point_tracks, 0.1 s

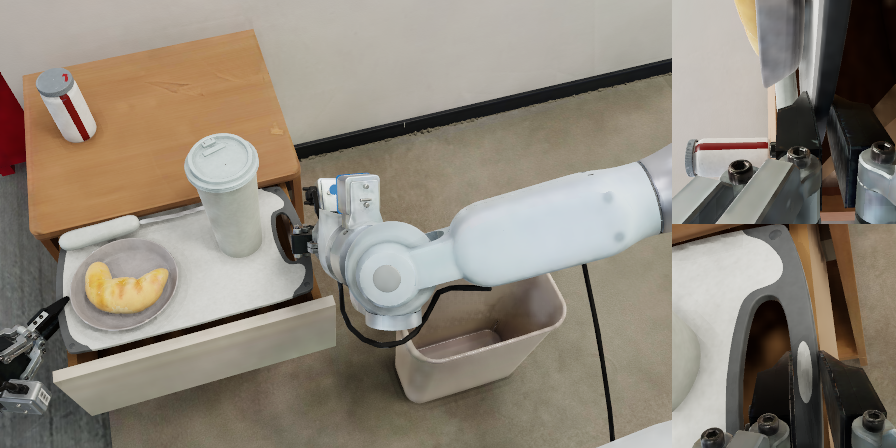R -50 9 908, -36 -11 93, 93 -9 35, 13. L -366 108 848, 50 -69 52, 3 62 78, 7. Camera 1134, 0 -54 -84
0: (330.5, 242.1, 0.797)
1: (290.0, 231.4, 0.902)
2: (312.0, 229.3, 0.914)
10: (-5.7, 376.6, 0.785)
11: (68.0, 309.0, 0.859)
12: (60.6, 298.7, 0.838)

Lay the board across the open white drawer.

0: (331.0, 246.3, 0.803)
1: (294.2, 231.1, 0.909)
2: (307.3, 230.0, 0.916)
10: (-2.6, 377.2, 0.791)
11: (68.5, 307.5, 0.860)
12: (63.2, 300.3, 0.844)
